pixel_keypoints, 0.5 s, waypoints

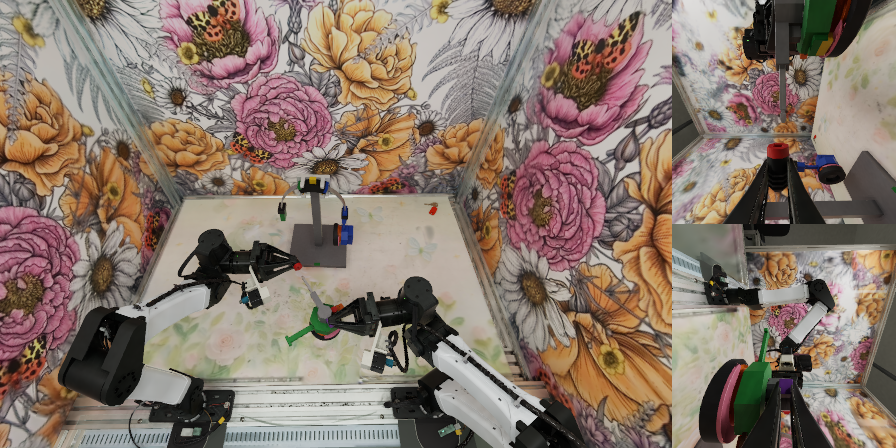R -2 211 648, -99 12 -9, -1 -65 -76, 11. L -112 95 742, 100 -1 1, 0 64 77, 19. Camera 887, 0 -64 -77

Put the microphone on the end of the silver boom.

R552631501499644499499638512 L410559502458561494457555514
